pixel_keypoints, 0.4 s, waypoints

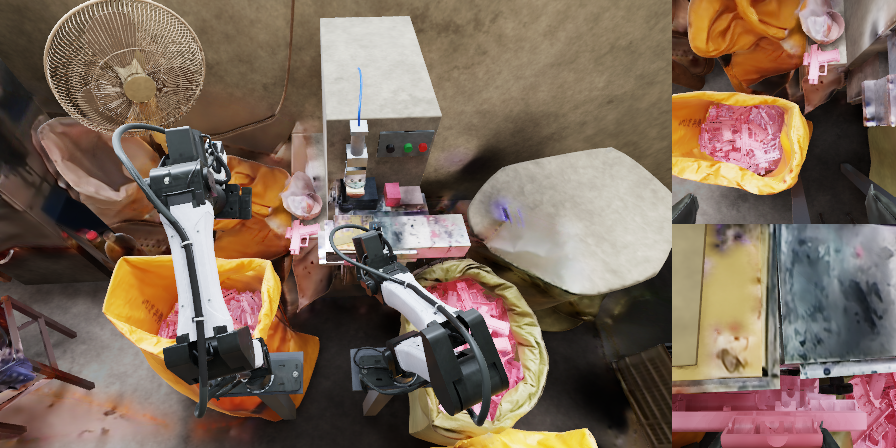R 108 101 977, 11 -10 99, 99 -5 -11, 45. L -236 -36 755, -4 7 100, 100 0 4, 92. Camera 888, 1 -55 -84

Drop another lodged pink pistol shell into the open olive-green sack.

R540572461537557463545557468 L370462500415474500361474500
